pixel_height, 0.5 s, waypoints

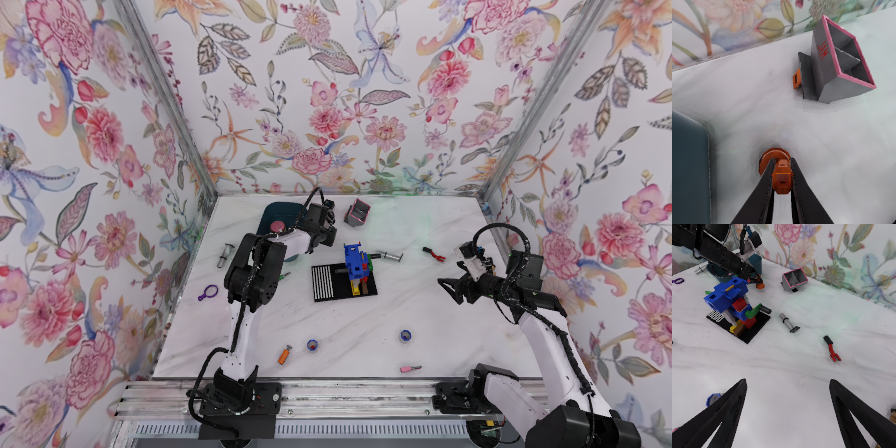R 327 697 395, -51 57 64, 78 1 62, 84. L -23 833 644, 26 71 65, 93 0 -37, 16. Camera 882, 1 77 63, 100 -1 0

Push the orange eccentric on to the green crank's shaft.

R452274184500500500501 L327230066500499499484
